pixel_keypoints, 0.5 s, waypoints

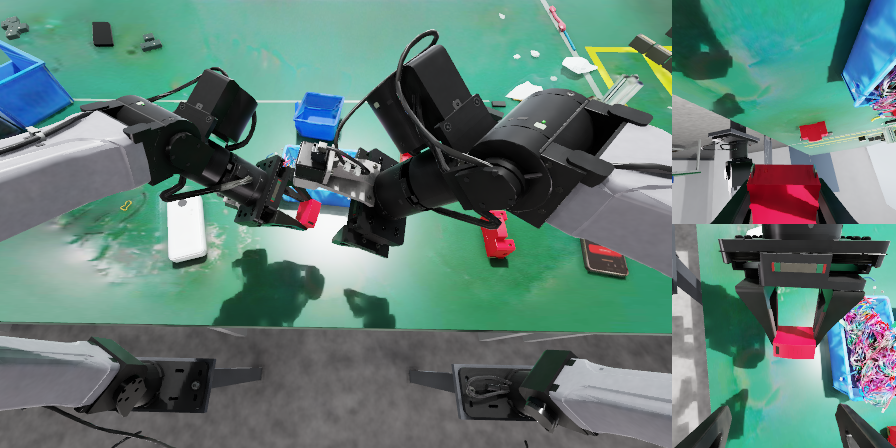R 12 -15 412, -56 20 81, 19 -92 35, 78. L -54 -17 478, 69 38 61, 26 -92 28, 42. Camera 561, -1 -43 -90

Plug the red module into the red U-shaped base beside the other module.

R568457496495524516512433491 L400431500471463497462507503
